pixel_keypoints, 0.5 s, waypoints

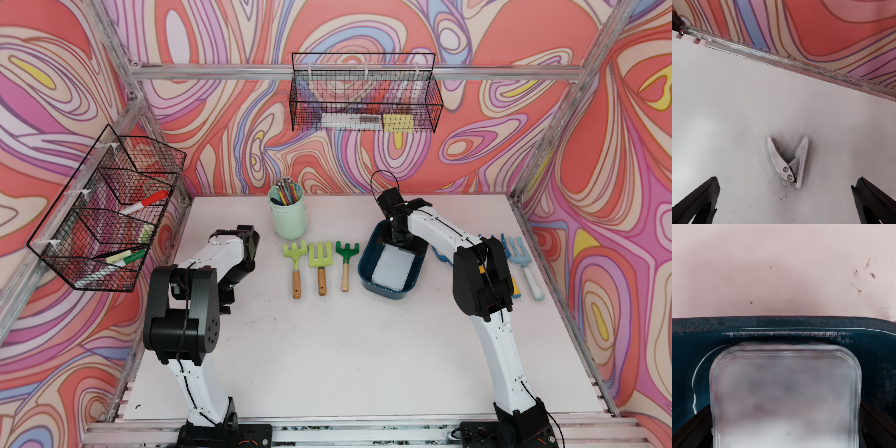R 200 64 1068, 16 35 92, 92 29 -27, 92. L -335 186 895, -68 53 51, -24 -82 52, 96. Camera 899, 0 -64 -77

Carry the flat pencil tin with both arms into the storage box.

R566512497554526493577537503 L393573491365572489368636495
